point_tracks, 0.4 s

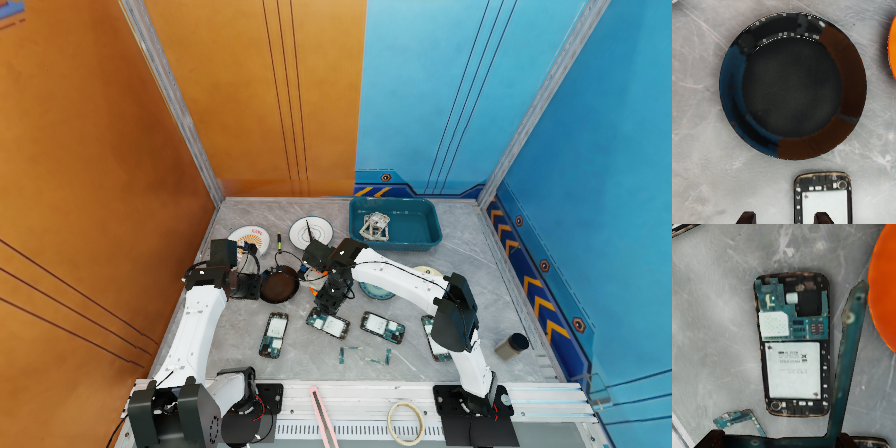R -19 234 789, -19 69 70, 49 -55 68, 47. L -234 183 801, 16 26 95, 98 6 -18, 27. Camera 874, 0 -65 -76
0: (337.6, 283.0, 0.705)
1: (323.3, 314.7, 0.767)
2: (335.1, 297.1, 0.812)
10: (234.5, 284.8, 0.686)
11: (263.0, 287.9, 0.796)
12: (247.9, 286.3, 0.805)

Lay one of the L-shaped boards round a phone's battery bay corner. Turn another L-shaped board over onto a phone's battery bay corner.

0: (332.8, 289.3, 0.713)
1: (326.8, 319.3, 0.782)
2: (336.4, 302.1, 0.819)
10: (232.8, 282.0, 0.691)
11: (257.3, 288.3, 0.802)
12: (241.2, 287.8, 0.805)
